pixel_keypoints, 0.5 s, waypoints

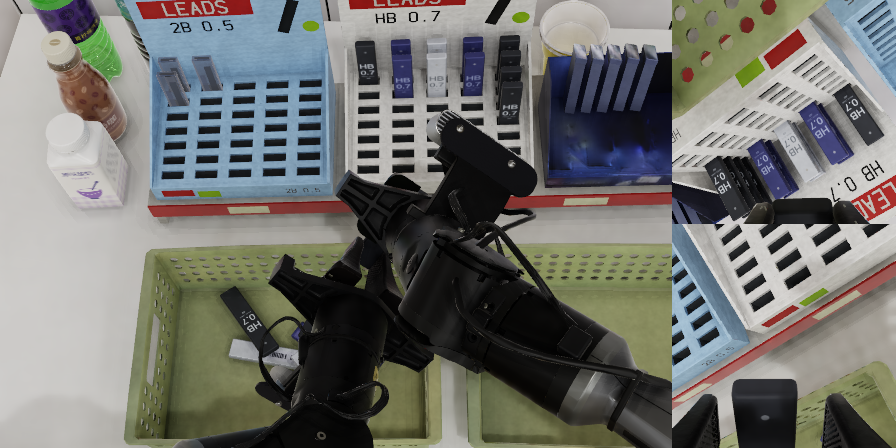R 62 -11 746, -6 -25 97, 83 53 18, 34. L 25 32 773, 17 -58 79, -83 -52 -20, 19. Camera 879, -10 -45 -89

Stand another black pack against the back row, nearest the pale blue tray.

R598539500559465502590495497 L506701501513541502544569500
